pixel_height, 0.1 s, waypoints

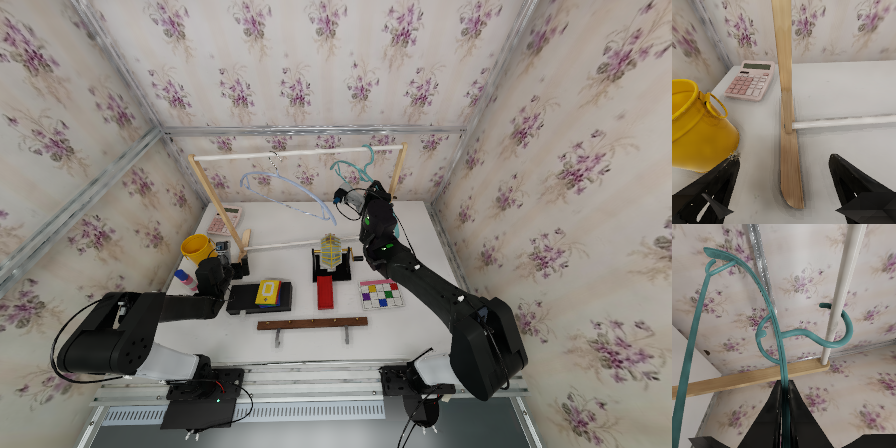R 122 419 504, 17 -10 98, 15 -98 -13, 7. L -384 716 429, -13 42 90, 99 7 11, 92. Camera 791, 1 77 64, 100 -1 0

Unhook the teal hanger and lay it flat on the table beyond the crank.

R393207321495507527493 L233258076
